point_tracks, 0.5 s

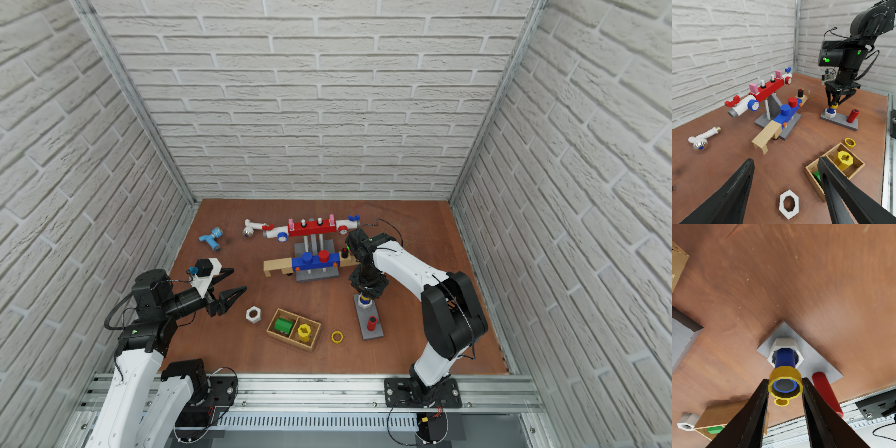R 94 215 868, -2 65 76, 80 46 -38, 32. L -267 150 738, 73 -31 62, 65 59 -48, 64. Camera 889, 0 -64 -77
0: (370.5, 273.1, 0.777)
1: (359.3, 288.5, 0.878)
2: (373.4, 297.7, 0.859)
10: (187.3, 302.5, 0.665)
11: (242.8, 291.9, 0.719)
12: (227.7, 270.2, 0.758)

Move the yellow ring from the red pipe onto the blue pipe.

0: (368.8, 275.8, 0.794)
1: (362.1, 293.0, 0.890)
2: (367.5, 296.4, 0.882)
10: (187.2, 302.4, 0.664)
11: (242.8, 291.8, 0.718)
12: (227.6, 270.1, 0.758)
